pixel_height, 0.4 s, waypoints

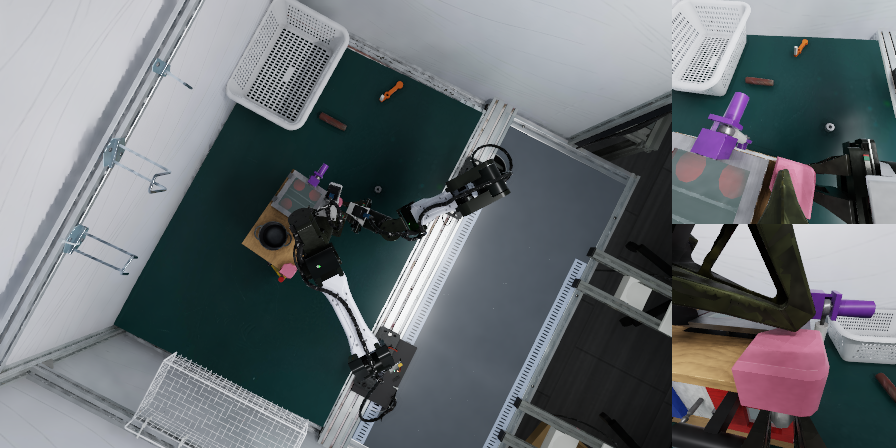R 2 1226 108, -92 9 39, 40 0 92, 17. L -8 1150 112, 22 67 71, 94 5 -34, 0. Camera 1378, 0 100 4, 100 0 0

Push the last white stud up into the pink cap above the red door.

R336204168501500500483 L333203215494499498500
